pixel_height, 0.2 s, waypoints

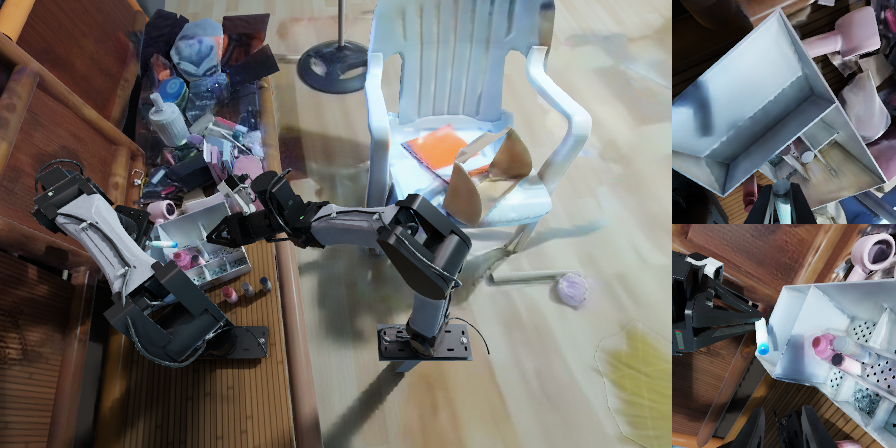R -258 670 355, -94 34 -8, 24 80 55, 27. L -402 668 339, -2 97 25, 22 -24 95, 13. Camera 856, 0 87 50, 100 0 0

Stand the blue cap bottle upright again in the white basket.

R187229192458516504501 L133246185499443478497
